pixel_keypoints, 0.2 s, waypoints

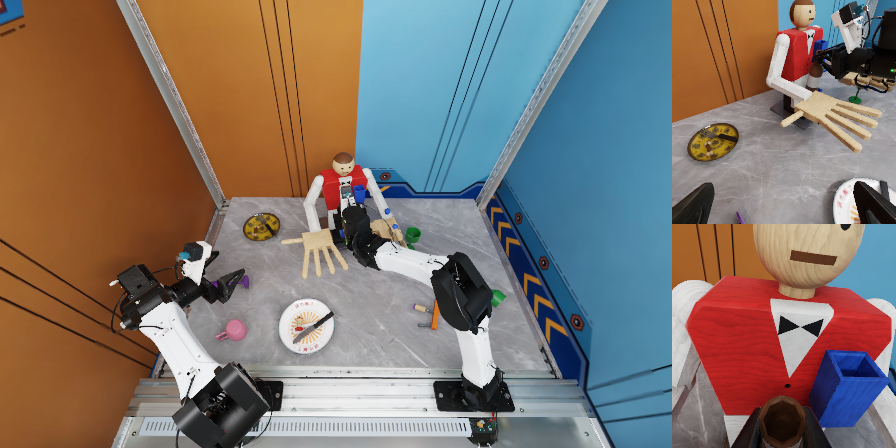R 33 -70 904, -13 -66 74, 98 -20 0, 26. L -276 101 700, 56 -45 70, 82 44 -37, 94. Camera 885, -1 -64 -77

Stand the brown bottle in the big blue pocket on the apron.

R518507490507473495513471495 L348603500408576500378543500
